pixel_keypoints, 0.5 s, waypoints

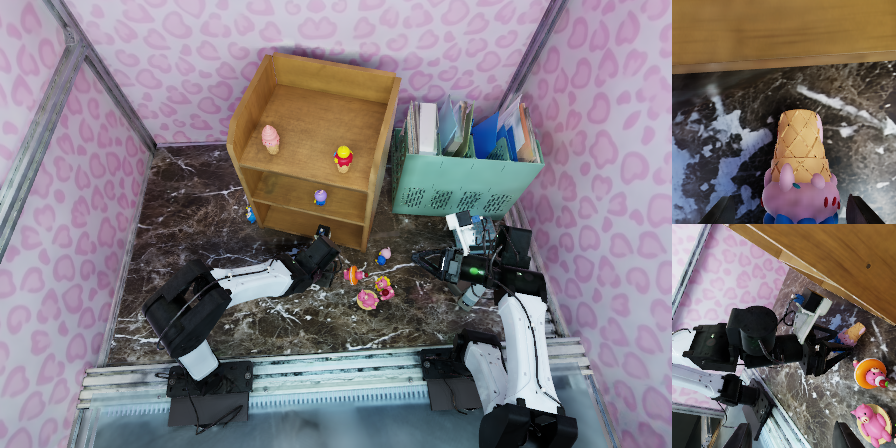R 182 72 795, -90 -18 40, 41 0 91, 43. L -46 115 1010, 16 -2 99, 95 26 -15, 60. Camera 972, -1 -47 -88

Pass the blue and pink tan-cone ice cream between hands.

R642568500581551497587547504 L475571504498566504474555503
